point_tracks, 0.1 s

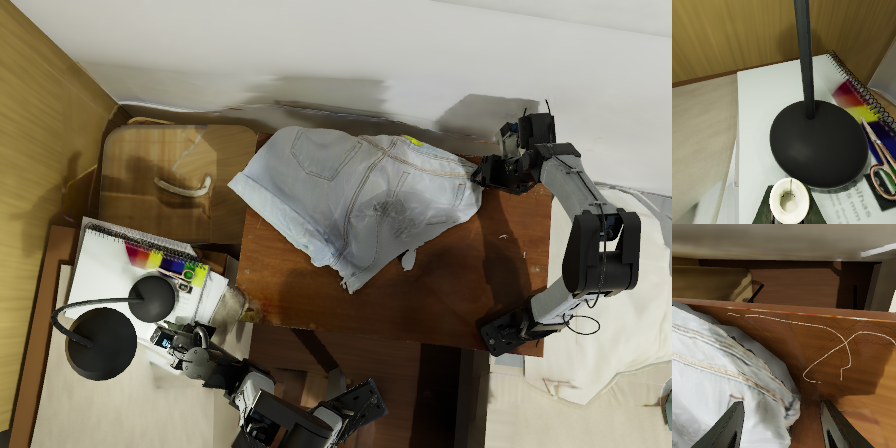R 337 -98 1254, -36 10 93, 92 17 34, 55. L -353 217 1156, -81 -38 45, 48 -87 12, 18. Camera 1248, 0 -15 -99
0: (520.6, 170.8, 1.142)
1: (471.0, 177.2, 1.241)
2: (498.5, 183.8, 1.267)
10: (207.2, 356.0, 1.102)
11: (171.7, 319.8, 1.159)
12: (162.2, 336.2, 1.154)

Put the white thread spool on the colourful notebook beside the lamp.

0: (520.1, 171.4, 1.143)
1: (470.2, 177.8, 1.241)
2: (498.1, 184.5, 1.268)
10: (208.6, 356.4, 1.104)
11: (172.1, 323.1, 1.161)
12: (165.7, 334.1, 1.158)
